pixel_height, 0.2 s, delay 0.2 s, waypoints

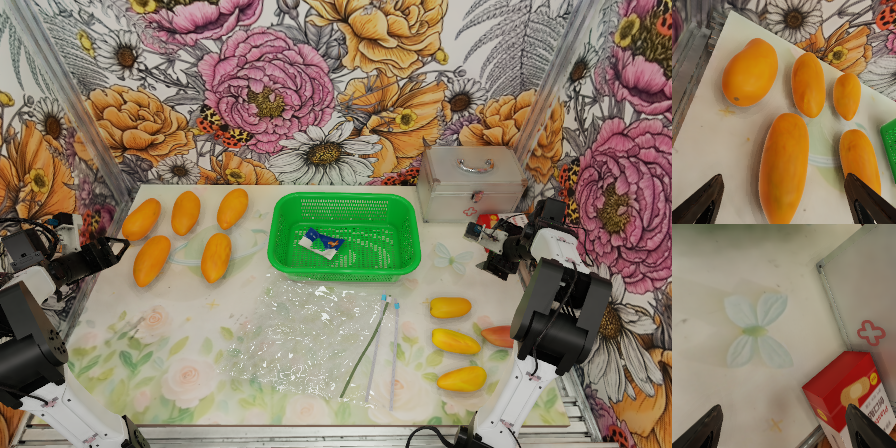R 383 787 596, -27 79 55, 39 -43 81, 89. L -526 756 566, 26 53 81, 87 -49 4, 89. Camera 878, 1 76 65, 100 -1 0

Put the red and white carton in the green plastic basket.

R518247091532499463501 L111250122500501501499
